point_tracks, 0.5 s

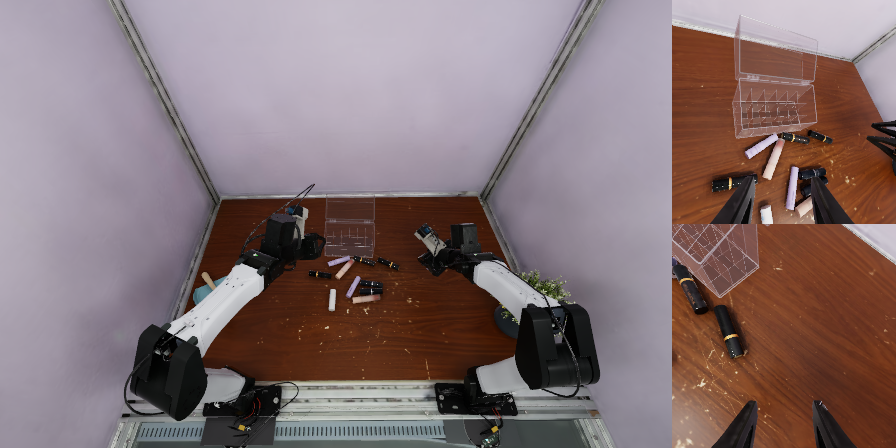R 286 100 910, -32 1 95, 77 -58 27, 41. L -56 51 825, 50 -15 85, 85 -9 -51, 42. Camera 872, -2 -63 -77
0: (451.3, 259.1, 0.796)
1: (418.5, 261.0, 0.902)
2: (431.5, 249.5, 0.918)
10: (290.6, 251.2, 0.723)
11: (325.7, 240.9, 0.809)
12: (308.2, 242.1, 0.841)

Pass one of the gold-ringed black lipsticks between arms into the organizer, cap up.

0: (441.7, 247.4, 0.801)
1: (412.3, 262.2, 0.896)
2: (421.4, 248.8, 0.922)
10: (306.5, 235.6, 0.703)
11: (345.4, 233.4, 0.777)
12: (328.8, 238.2, 0.815)
